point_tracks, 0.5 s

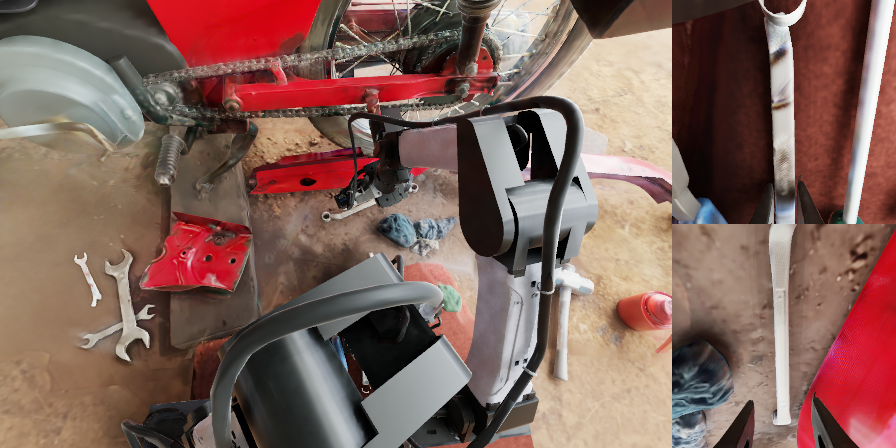R 102 -72 738, -5 21 98, -41 -89 17, 36. L 54 226 639, -9 32 94, 99 -3 10, 13. Camera 703, 6 -44 -90
0: (389.8, 176.0, 0.620)
1: (383.7, 204.5, 0.733)
2: (373.5, 183.9, 0.742)
10: (373.7, 333.7, 0.526)
11: (370.0, 332.2, 0.641)
12: (354.2, 333.4, 0.637)

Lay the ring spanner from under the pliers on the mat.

0: (388.9, 174.0, 0.631)
1: (382.1, 202.2, 0.744)
2: (371.8, 182.3, 0.752)
10: (373.6, 333.8, 0.526)
11: (366.8, 332.5, 0.640)
12: (357.4, 333.1, 0.638)
